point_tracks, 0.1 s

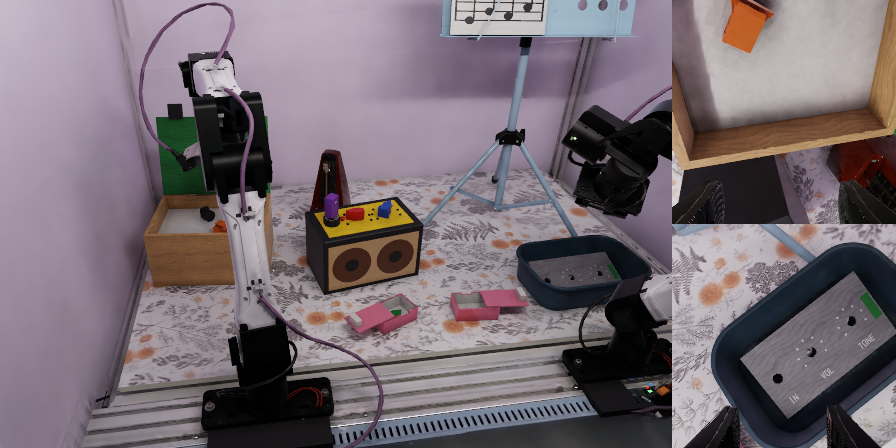R 459 -33 933, 16 31 94, 90 34 -26, 33. L -195 -82 1052, 12 72 68, -2 -69 73, 46. Camera 688, 1 -85 -52
0: (618.8, 178.9, 0.821)
1: (579.9, 200.3, 0.940)
2: (610.9, 210.3, 0.926)
10: (222.0, 132.3, 0.970)
11: (240.2, 172.6, 1.076)
12: (236.6, 193.3, 1.029)

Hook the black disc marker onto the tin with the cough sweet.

0: (618.9, 178.9, 0.821)
1: (579.8, 200.2, 0.940)
2: (611.1, 210.4, 0.926)
10: (208.9, 135.0, 0.987)
11: (224.7, 174.8, 1.093)
12: (229.0, 193.5, 1.046)
